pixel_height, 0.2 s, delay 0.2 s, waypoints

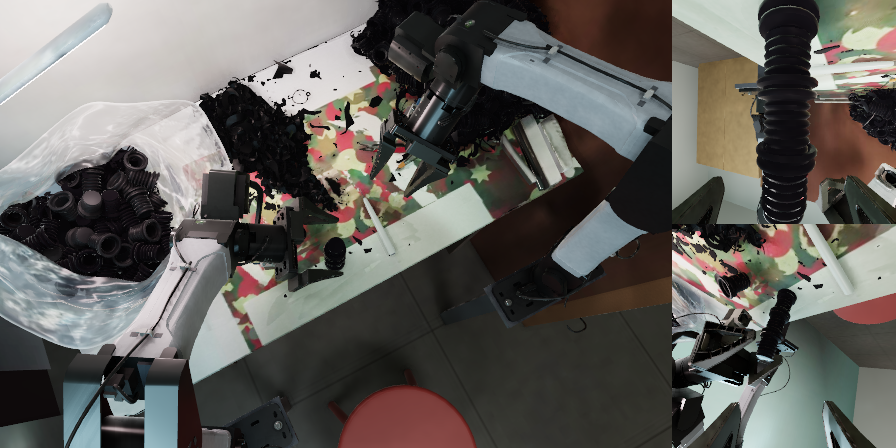R 85 618 255, -45 71 -54, 89 32 -33, 59. L -4 684 171, 91 42 6, -8 3 100, 87. Camera 798, 0 96 29, 100 0 0

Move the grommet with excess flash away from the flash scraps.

R392181180501500500499 L331246117501500500502
